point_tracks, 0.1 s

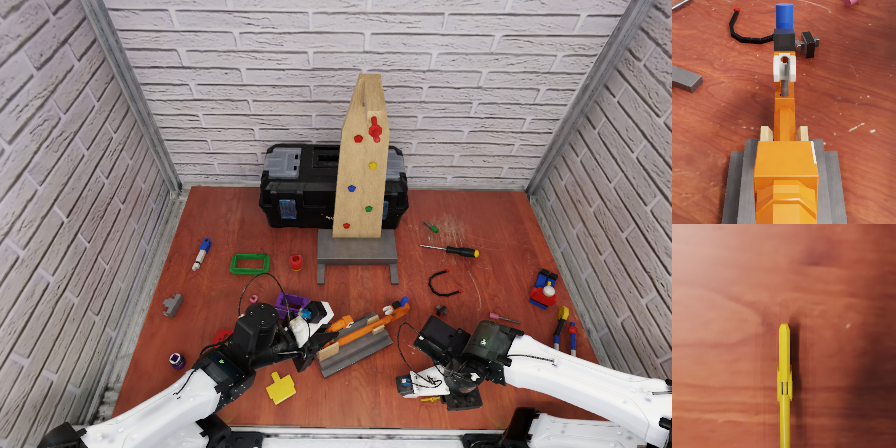R 228 346 773, -3 62 79, -9 -79 61, 24. L -12 224 781, 82 -8 56, 45 70 -56, 16. Camera 887, 1 -63 -78
0: (463.2, 373.5, 0.679)
1: (448.9, 402.3, 0.760)
2: (443.2, 379.9, 0.787)
10: (277.9, 346.4, 0.713)
11: (334.1, 338.8, 0.770)
12: (326.5, 324.0, 0.791)

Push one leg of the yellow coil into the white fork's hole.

0: (459.4, 377.7, 0.697)
1: (446.4, 406.3, 0.777)
2: (440.8, 384.1, 0.805)
10: (277.8, 346.4, 0.713)
11: (333.3, 337.4, 0.773)
12: (327.1, 325.4, 0.789)
